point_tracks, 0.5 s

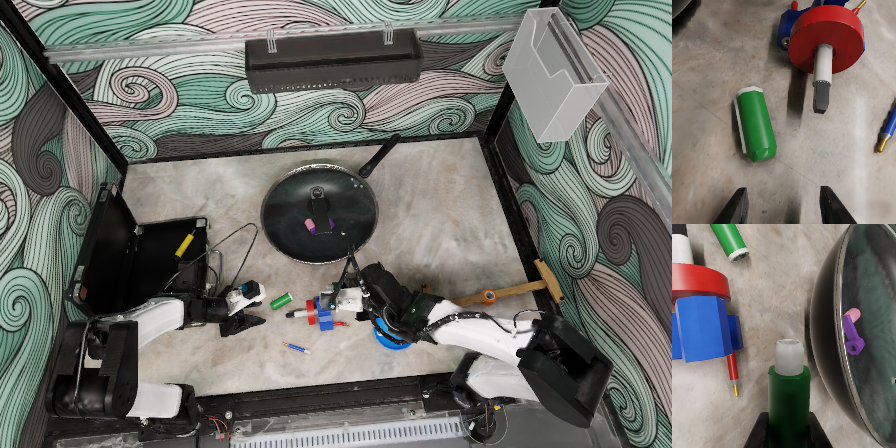R 31 145 931, -50 -11 86, 2 -99 -12, 20. L -188 213 967, 74 18 64, 29 78 -56, 42. Camera 968, -3 -52 -86
0: (380.0, 300.9, 0.828)
1: (349.0, 294.8, 0.933)
2: (349.4, 278.2, 0.929)
10: (211.2, 310.3, 0.890)
11: (260.5, 324.4, 0.950)
12: (255.9, 301.1, 0.985)

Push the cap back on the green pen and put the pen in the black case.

0: (380.0, 301.0, 0.828)
1: (349.0, 290.7, 0.932)
2: (349.3, 282.3, 0.930)
10: (212.4, 306.1, 0.896)
11: (262.9, 311.3, 0.964)
12: (254.4, 289.4, 0.993)
